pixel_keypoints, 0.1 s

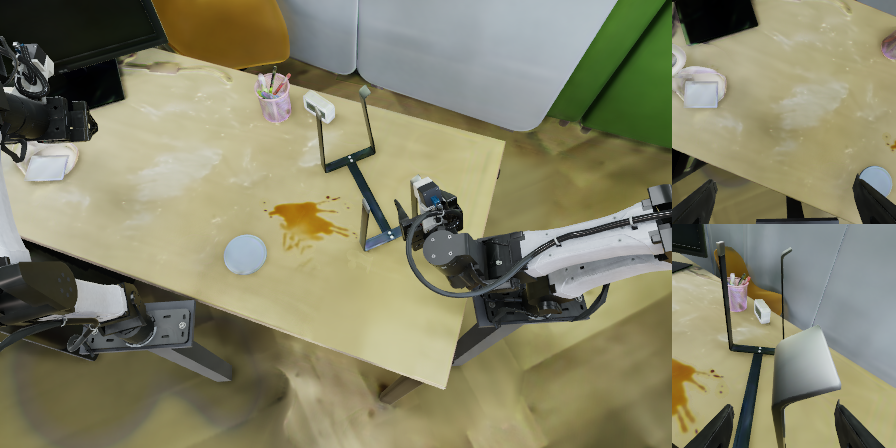R 150 -50 892, -34 -73 59, 91 -42 0, 66. L -461 -162 801, 1 -7 100, 100 -6 -1, 92. Camera 955, -2 -42 -91

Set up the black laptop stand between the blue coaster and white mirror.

R608530505558474507596447506 L183341500
